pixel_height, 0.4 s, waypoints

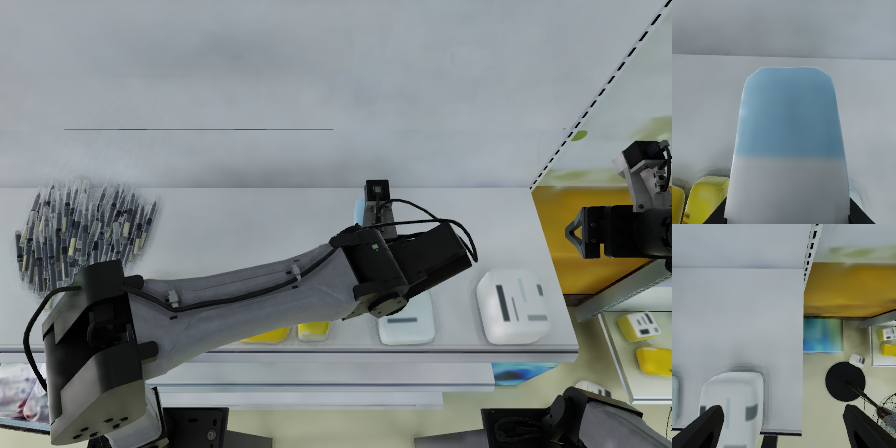R 389 513 276, -3 88 48, 100 2 2, 88. L 60 572 278, 2 76 65, 100 -4 1, 52. Camera 715, 0 87 49, 100 0 0

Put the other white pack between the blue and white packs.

R603231201500500500501 L452283118505498500459
